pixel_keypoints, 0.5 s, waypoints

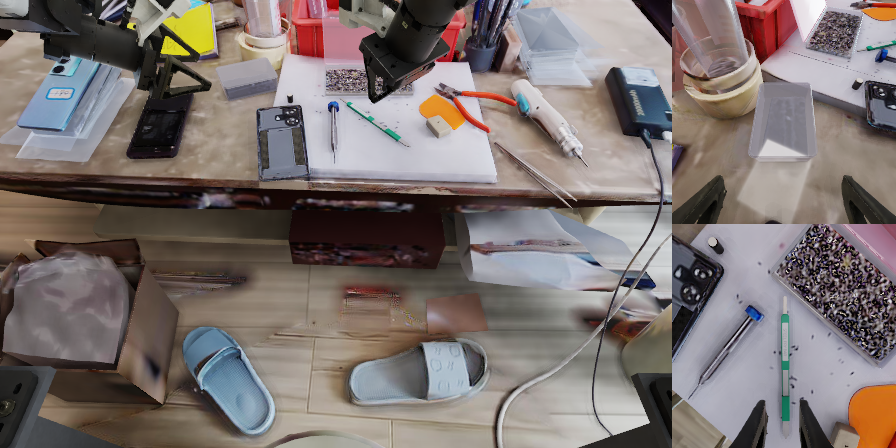R 64 -184 559, -24 33 91, 76 -52 40, 24. L -221 -246 644, 78 5 62, 39 74 -55, 85. Camera 417, 0 -60 -80

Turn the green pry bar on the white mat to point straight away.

R569241585526340569550320569 L303256548388316539375263541
